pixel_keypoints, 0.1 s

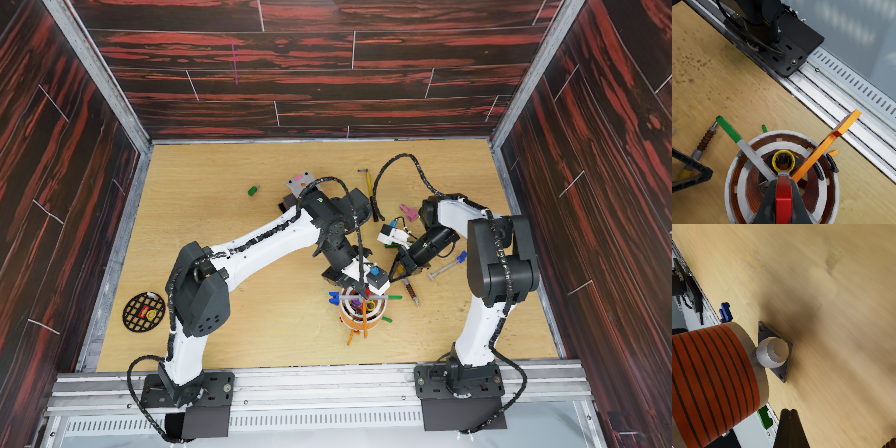R 137 137 927, -65 67 35, 54 9 83, 0. L 62 147 799, 48 78 39, -70 61 -36, 8. Camera 936, 1 -50 -86

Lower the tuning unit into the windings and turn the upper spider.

R590535500 L502540505525607507532597503
